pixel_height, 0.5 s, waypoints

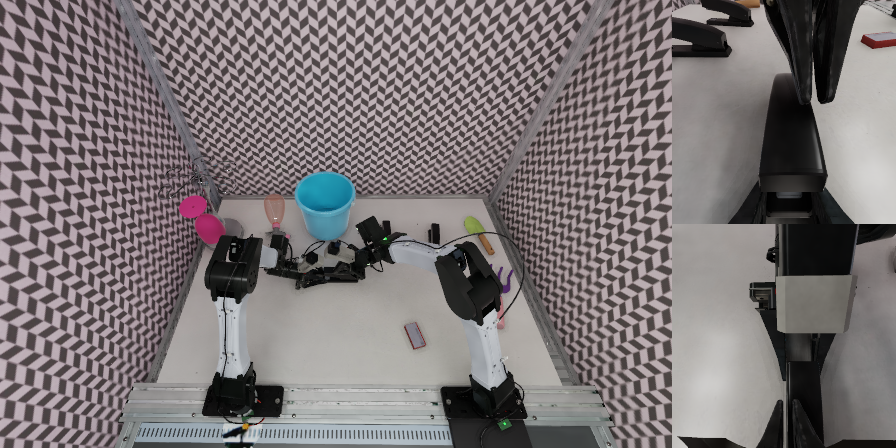R -11 815 474, -76 65 -3, -1 4 100, 8. L -55 872 486, 93 38 -1, -1 -2 -100, 31. Camera 885, -1 77 64, 100 2 0

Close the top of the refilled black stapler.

R333271059503502500499 L324277013500500500488
